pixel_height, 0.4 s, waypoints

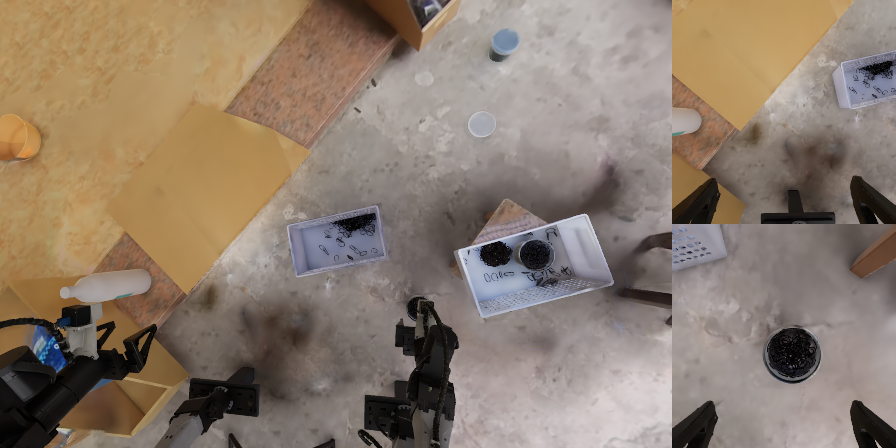R 88 866 -215, -2 94 35, 100 3 -3, 93. L -503 553 -170, 2 89 46, 100 -1 -1, 93. Camera 1021, -16 99 6, 99 16 0

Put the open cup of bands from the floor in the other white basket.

R420312082510500496500 L130329468
